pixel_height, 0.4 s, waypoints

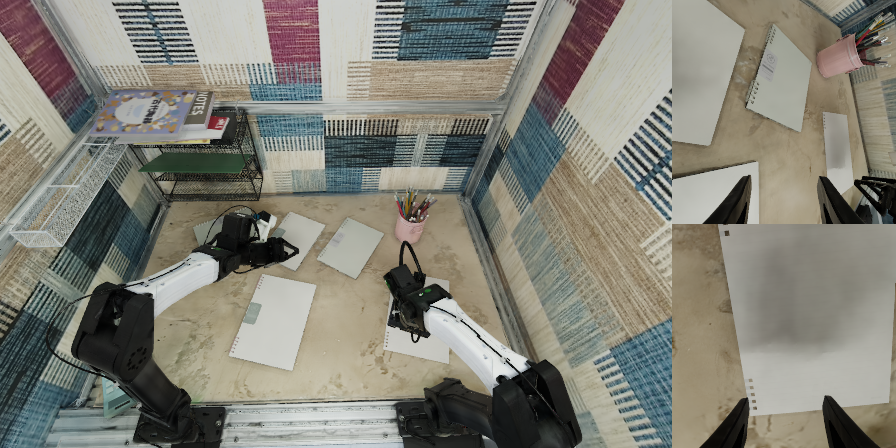R 187 825 333, 11 96 26, 95 -2 -32, 55. L -134 755 504, 70 59 41, 70 -69 -19, 48. Camera 905, 0 78 63, 100 0 0

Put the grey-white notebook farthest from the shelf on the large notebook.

R408322080500500500501 L309246092508524561475
